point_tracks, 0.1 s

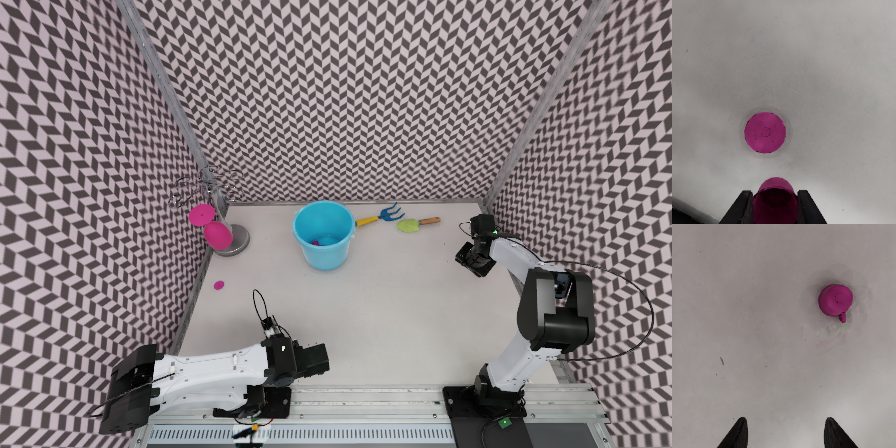R 448 139 926, 18 37 91, 71 59 -38, 44. L -147 366 764, -18 26 95, 87 -40 28, 26. Camera 887, -2 -64 -77
0: (478.9, 255.8, 0.816)
1: (460.1, 259.2, 0.938)
2: (477.1, 271.4, 0.913)
10: (283.4, 364.9, 0.650)
11: (290.8, 351.0, 0.770)
12: (275.6, 359.7, 0.757)

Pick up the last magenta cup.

0: (481.1, 258.0, 0.827)
1: (466.3, 258.3, 0.949)
2: (484.1, 270.0, 0.922)
10: (283.5, 364.9, 0.650)
11: (289.8, 351.6, 0.769)
12: (276.9, 359.0, 0.758)
